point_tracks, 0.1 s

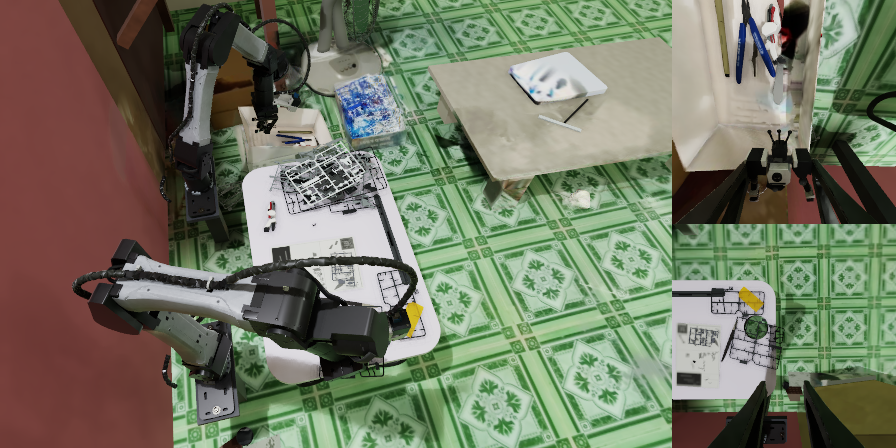R 34 214 727, 39 42 82, 23 82 -52, 39. L -229 -325 1406, -10 59 80, 33 78 -54, 62. Camera 1223, 0 -53 -85
0: (327.4, 337.5, 0.629)
1: (352.2, 335.2, 0.743)
2: (361.0, 369.7, 0.712)
10: (264.0, 92.1, 1.310)
11: (268.2, 131.6, 1.384)
12: (262.1, 115.0, 1.428)

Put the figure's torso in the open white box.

0: (327.3, 337.6, 0.629)
1: (352.1, 335.3, 0.743)
2: (361.0, 370.1, 0.712)
10: (263.8, 93.7, 1.346)
11: (267.7, 130.8, 1.426)
12: (262.9, 114.7, 1.465)
